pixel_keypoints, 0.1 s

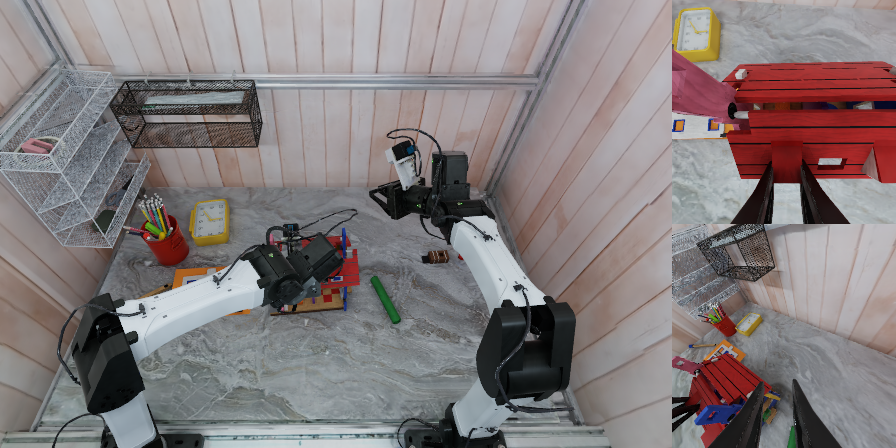R 95 -70 821, -67 -20 72, 74 -32 60, 27. L -87 121 813, -6 7 100, 100 -7 7, 26. Camera 877, 0 -64 -77

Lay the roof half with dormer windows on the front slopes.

R588466500537457502549450498 L458587499469579499453580500
